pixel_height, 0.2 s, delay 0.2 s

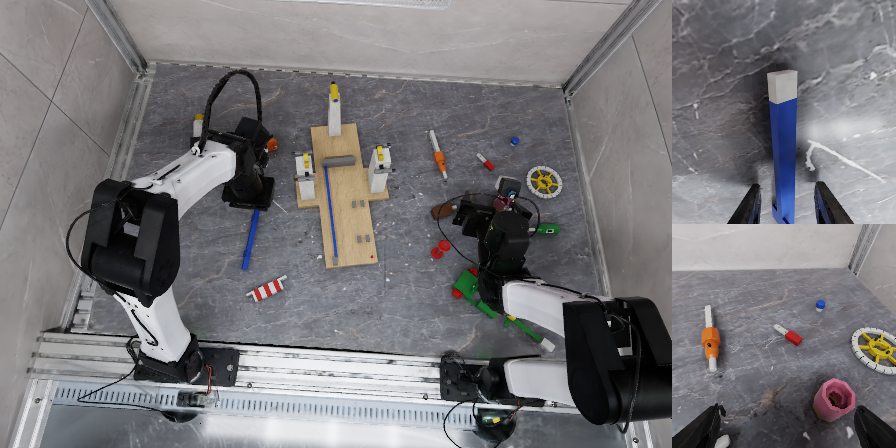R 345 753 330, 22 40 89, 97 -6 -22, 94. L -171 811 341, 3 100 -1, 99 -3 -13, 36. Camera 829, 1 94 34, 100 -1 0

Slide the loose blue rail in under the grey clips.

R489201076 L256207013500500502464
